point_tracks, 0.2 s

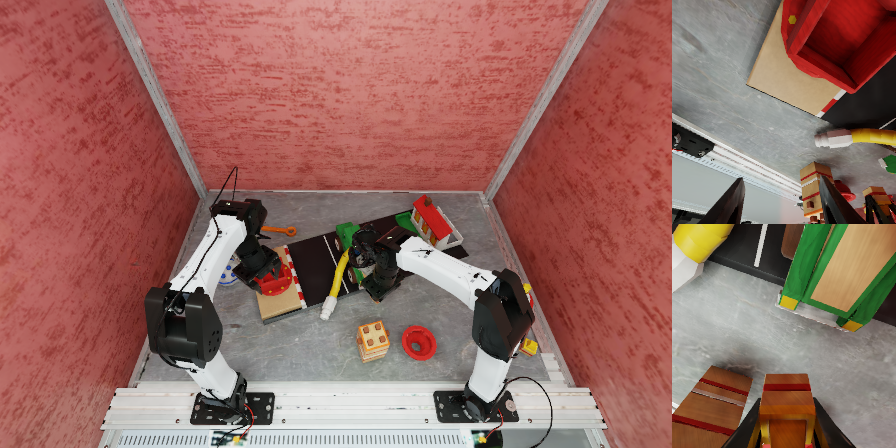R 120 197 850, -3 63 78, 77 -48 42, 31. L -183 158 800, 18 74 65, 63 -59 49, 53. Camera 886, 1 -63 -78
0: (385.2, 272.6, 0.757)
1: (372.1, 299.4, 0.840)
2: (384.9, 289.0, 0.861)
10: (250.4, 253.1, 0.721)
11: (277.0, 274.4, 0.818)
12: (256.5, 293.4, 0.782)

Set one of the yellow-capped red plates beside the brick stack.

0: (373.0, 273.7, 0.752)
1: (365.8, 297.5, 0.841)
2: (370.8, 293.2, 0.850)
10: (250.3, 253.1, 0.721)
11: (276.9, 274.5, 0.817)
12: (256.5, 293.4, 0.782)
